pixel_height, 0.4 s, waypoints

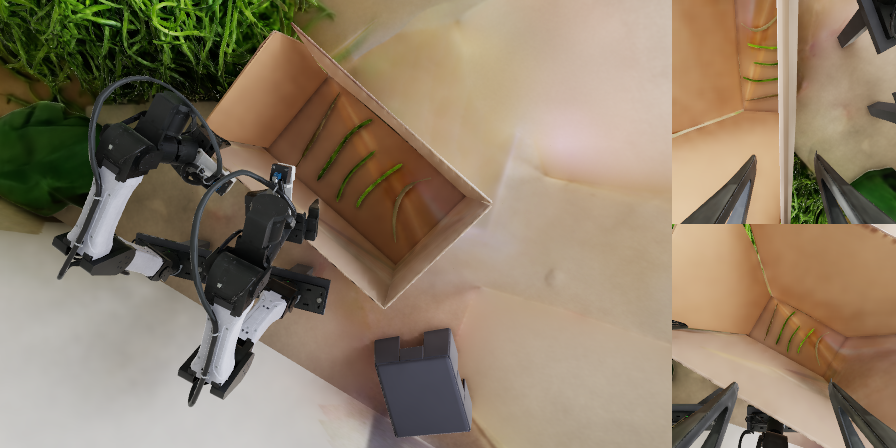R -246 874 -48, 9 88 46, 98 1 -21, 92. L -428 945 42, 27 96 -5, -65 14 -75, 57. Camera 1367, -18 98 -11, 98 18 0

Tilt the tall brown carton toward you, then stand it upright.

L226157400491503507499
